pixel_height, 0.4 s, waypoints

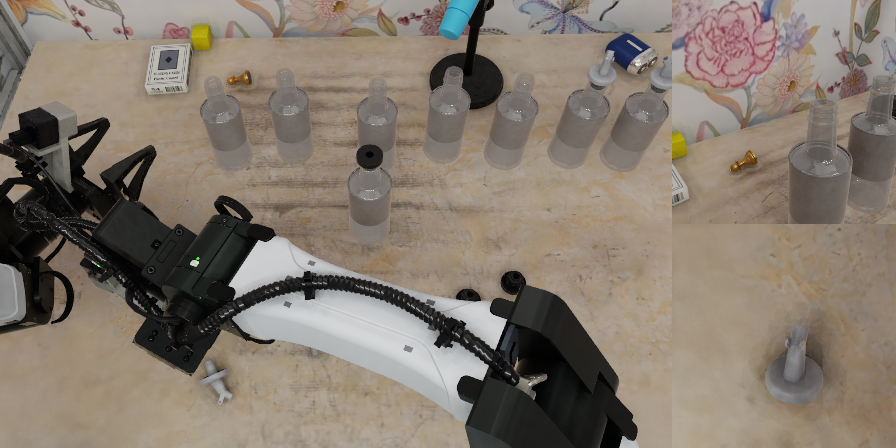R -197 626 255, -38 91 18, 42 0 91, 48. L -277 558 466, 58 0 82, 82 0 -58, 75. Camera 705, -4 85 52, 100 4 0

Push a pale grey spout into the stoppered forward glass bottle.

R174337020500504500499 L124141146500500500501
